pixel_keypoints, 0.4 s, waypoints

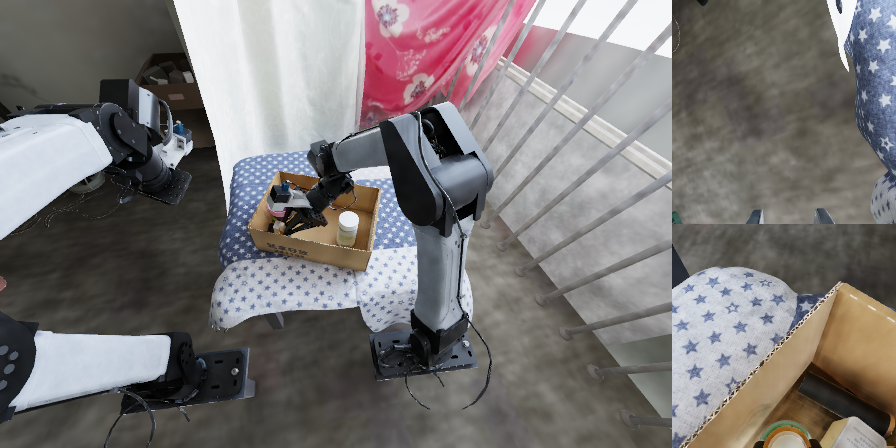R -121 11 595, -73 63 26, -46 -73 50, 20. L -357 -67 512, -36 18 91, 89 37 27, 27. Camera 580, 4 -59 -80

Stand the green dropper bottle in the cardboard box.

R478458513446513514442500505 L313420500344460500321446500
